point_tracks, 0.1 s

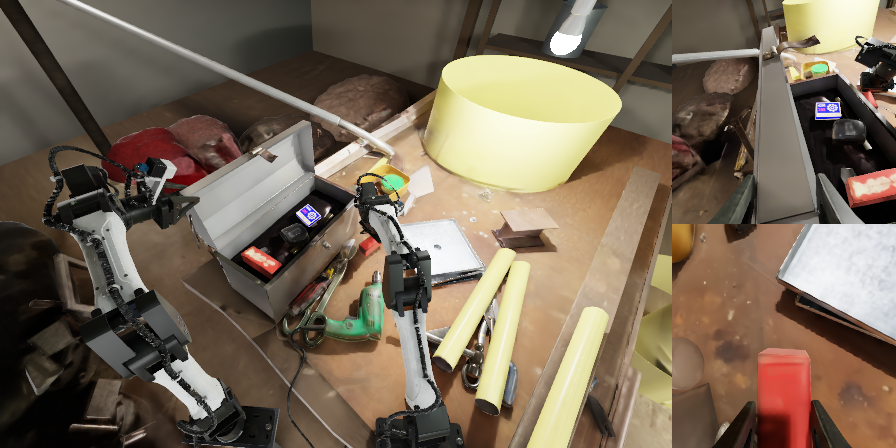R 155 33 1003, 29 31 90, 63 64 -43, 38. L -351 -70 685, 59 -34 73, 73 62 -30, 43. Camera 846, 1 -68 -74
0: (374.3, 222.4, 0.895)
1: (374.6, 228.0, 1.015)
2: (386.1, 238.8, 0.991)
10: (133.1, 210.3, 0.598)
11: (196.4, 202.6, 0.676)
12: (181.3, 187.1, 0.694)

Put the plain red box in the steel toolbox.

0: (374.4, 218.7, 0.863)
1: (375.7, 227.1, 0.980)
2: (385.0, 235.5, 0.961)
10: (133.3, 210.3, 0.598)
11: (193.7, 199.7, 0.679)
12: (184.1, 189.8, 0.691)
